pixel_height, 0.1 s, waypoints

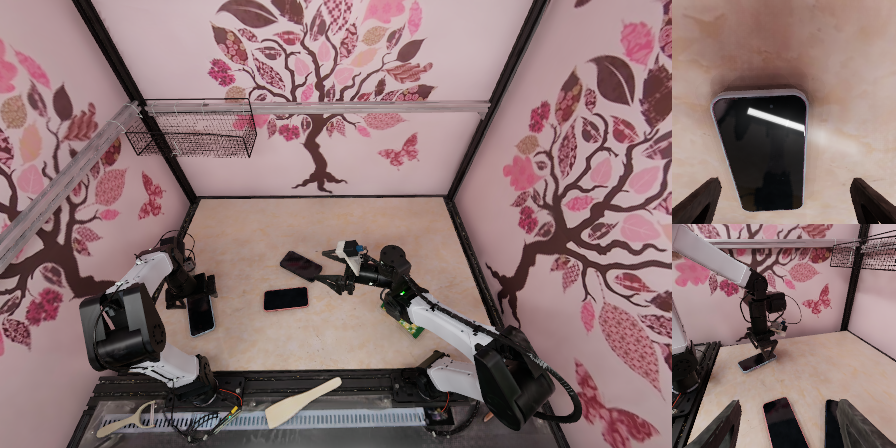R -32 619 371, -97 4 22, 22 2 97, 67. L -434 822 367, 3 100 -1, 93 -3 36, 92. Camera 877, 0 77 64, 100 0 0

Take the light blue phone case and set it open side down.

R323266258500499500499 L198302047498498503501
